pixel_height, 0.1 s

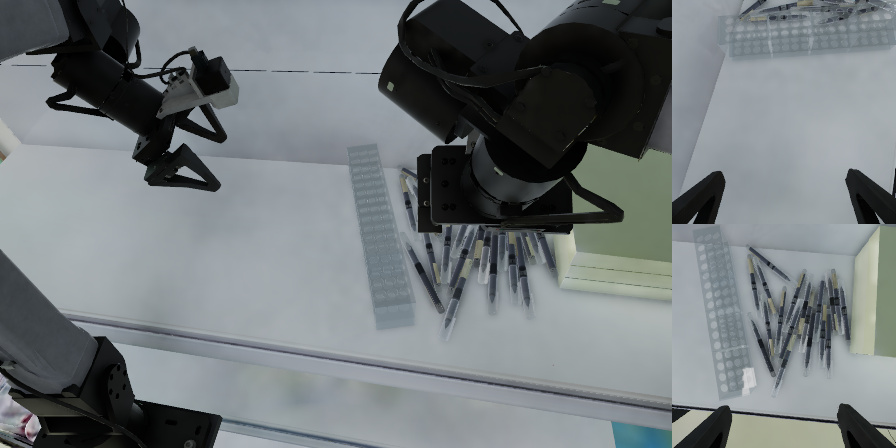R 106 352 294, 5 88 47, 100 0 -10, 78. L -200 398 448, 58 81 3, 6 -1 -100, 92. Camera 548, -8 77 63, 100 10 0

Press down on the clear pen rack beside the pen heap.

R478209194499500500501
